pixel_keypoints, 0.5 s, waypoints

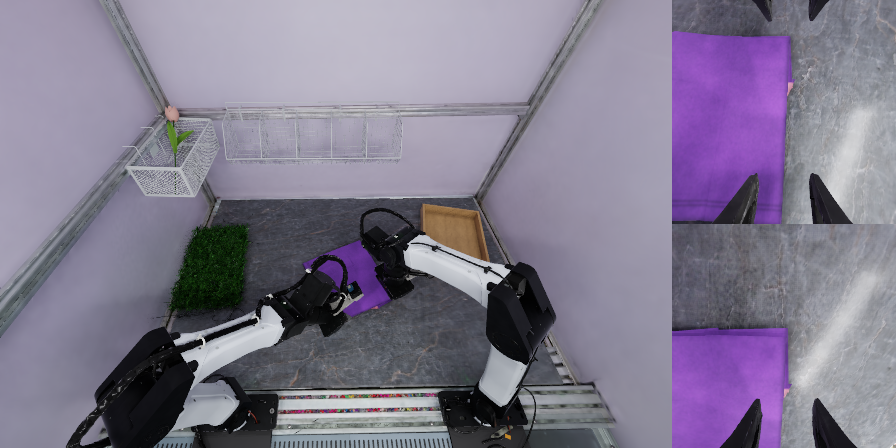R 165 199 764, 10 62 78, 44 68 -59, 37. L 24 250 724, 59 27 76, 44 69 -58, 36. Camera 790, 0 -64 -77

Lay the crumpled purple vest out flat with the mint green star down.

R554585568548601556557620565 L482643574511653568505631559
